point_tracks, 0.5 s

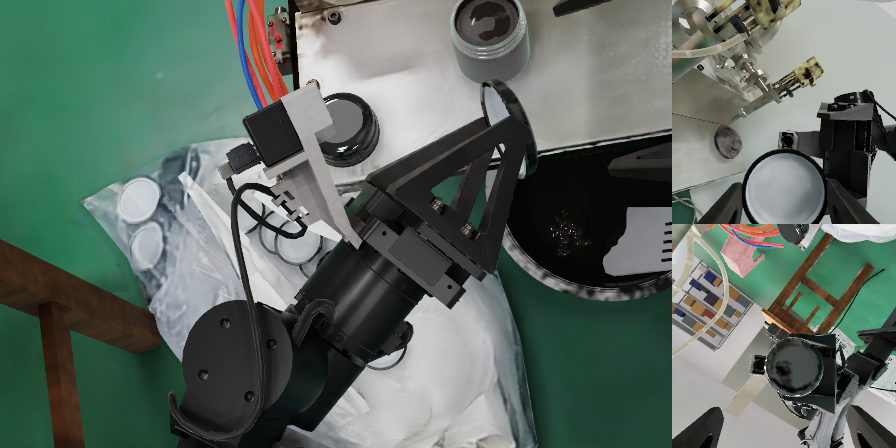R 144 -74 484, -79 18 58, 39 89 25, 89. L 87 -48 522, 63 -77 -3, 10 13 -99, 59. Camera 1013, -25 -30 -92
0: (866.7, 10.9, 0.414)
1: (576.1, -15.1, 0.470)
2: (641.1, 175.9, 0.498)
10: (355.2, 301.9, 0.526)
11: (509.1, 142.0, 0.483)
12: (471.9, 137.1, 0.561)

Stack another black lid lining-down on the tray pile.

0: (866.7, 10.9, 0.414)
1: (576.0, -15.4, 0.470)
2: (641.2, 176.2, 0.498)
10: (371.0, 303.1, 0.511)
11: (526.9, 143.6, 0.456)
12: (492.9, 121.4, 0.526)
